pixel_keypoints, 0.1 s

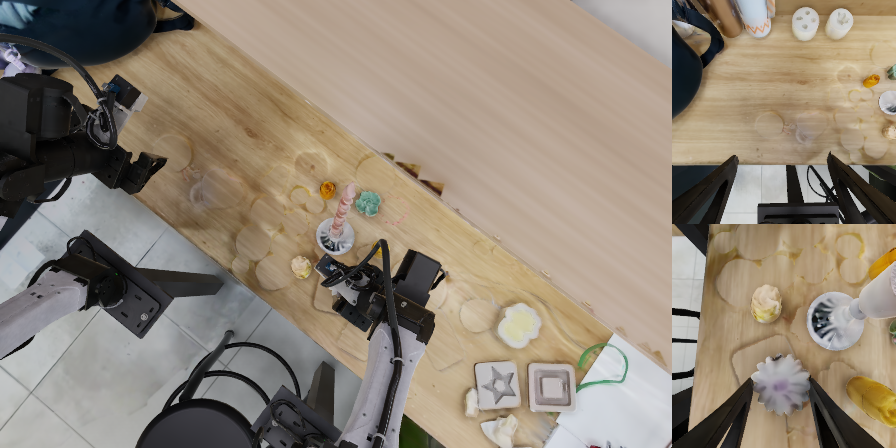R 20 116 823, -42 -14 89, 58 -80 15, 55. L -315 -126 699, 31 -28 91, 79 60 -9, 91. Camera 868, 0 -14 -99

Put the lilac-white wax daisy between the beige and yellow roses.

R542621522500612521522569518 L239396500330413499276350500
